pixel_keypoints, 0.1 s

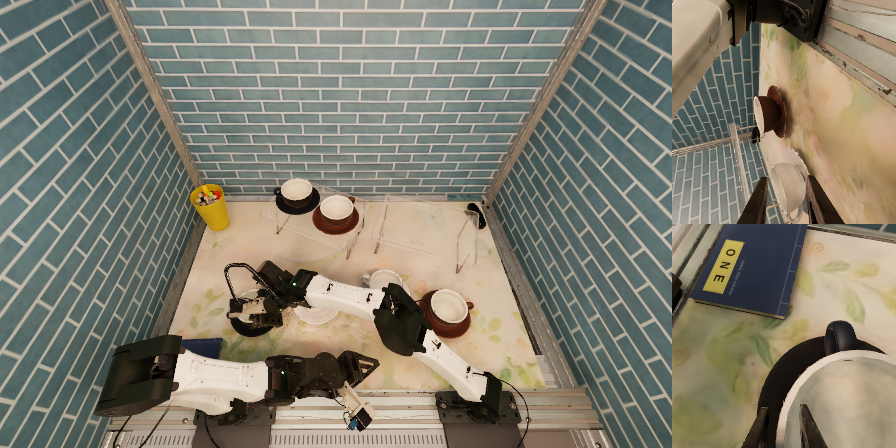R -235 278 849, -67 60 44, -26 -74 62, 25. L 86 343 718, 86 5 50, -39 68 61, 27. Camera 892, 0 -65 -76

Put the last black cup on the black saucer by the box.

R442614495419659491417632498 L492727500530719503541705497
